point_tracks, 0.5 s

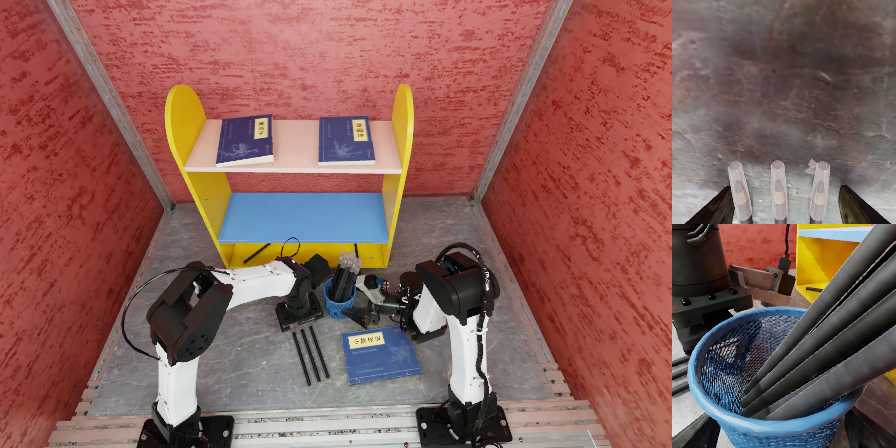R 36 209 885, -95 -6 30, 24 -72 65, 81. L -95 274 882, 1 67 75, 93 -28 24, 68. Camera 855, 0 -66 -75
0: (392.2, 304.9, 0.849)
1: (344.7, 315.7, 0.852)
2: (352.6, 283.9, 0.918)
10: (297.4, 301.8, 0.792)
11: (316.6, 317.2, 0.893)
12: (286.2, 328.4, 0.871)

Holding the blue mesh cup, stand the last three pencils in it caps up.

0: (392.2, 304.8, 0.849)
1: (345.0, 314.4, 0.854)
2: (352.4, 285.0, 0.915)
10: (296.6, 302.5, 0.792)
11: (312.4, 319.4, 0.890)
12: (288.3, 328.2, 0.872)
